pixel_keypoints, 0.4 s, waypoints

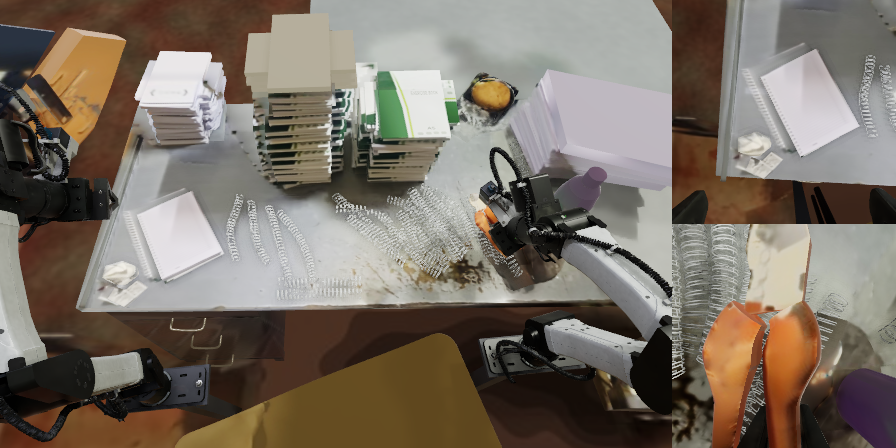R 375 14 917, 2 2 100, 82 -57 -1, 18. L -442 -37 719, -2 0 100, 100 -6 2, 94. Camera 911, -1 -48 -88

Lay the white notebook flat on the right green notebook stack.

R618496476597506478605500480 L248433657309443636252461627
